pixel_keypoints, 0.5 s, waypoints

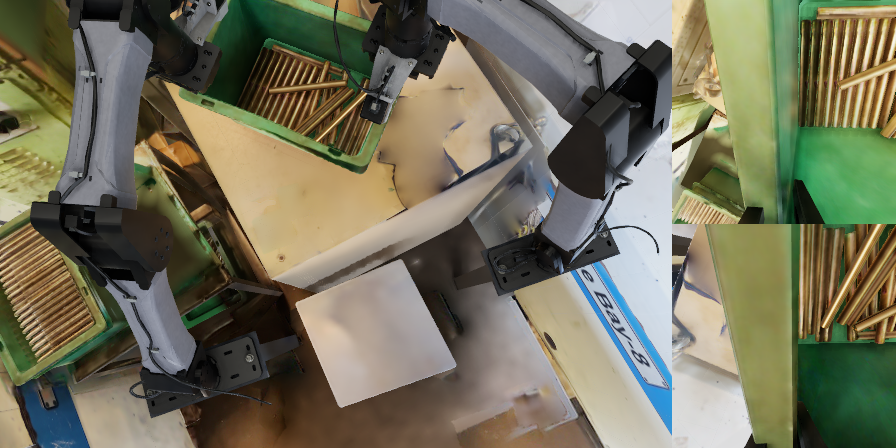R 97 -230 722, 7 10 99, -91 -40 11, 15. L -206 -224 750, 8 2 100, 91 40 -8, 18. Camera 865, -8 -17 -98

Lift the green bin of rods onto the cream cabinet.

R569224546570287539558280537 L340235525378273522366266520
